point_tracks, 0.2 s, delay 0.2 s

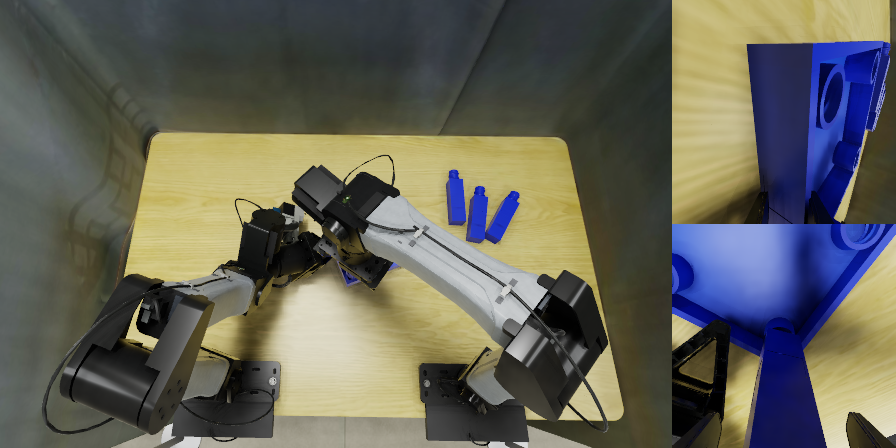R 32 69 681, 3 37 93, 81 54 -24, 74. L -9 55 785, 75 -11 65, 55 -46 -70, 23. Camera 781, 0 -33 -94
0: (355.7, 240.9, 0.570)
1: (332.9, 248.3, 0.693)
2: (376.2, 278.0, 0.670)
10: (282.6, 260.9, 0.707)
11: (337.4, 246.3, 0.770)
12: (326.1, 254.9, 0.800)

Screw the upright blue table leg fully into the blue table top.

0: (357.8, 236.6, 0.568)
1: (333.1, 244.6, 0.690)
2: (379.6, 269.3, 0.672)
10: (282.4, 264.2, 0.712)
11: (335.4, 250.6, 0.780)
12: (324.1, 259.1, 0.808)
